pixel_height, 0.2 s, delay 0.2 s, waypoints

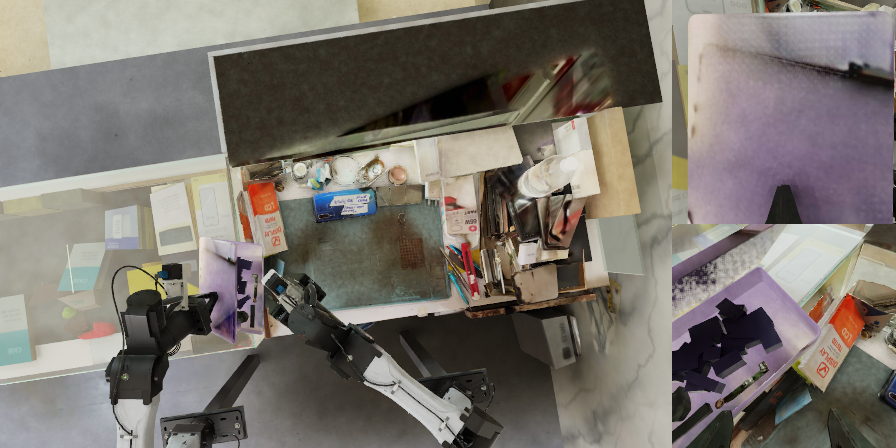R -122 1068 -82, -64 60 47, 65 10 75, 60. L -255 1043 -105, 45 79 42, 86 -51 4, 0. Camera 1298, 0 100 4, 100 0 0

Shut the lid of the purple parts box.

R281287218560434501529 L224294244498500514500
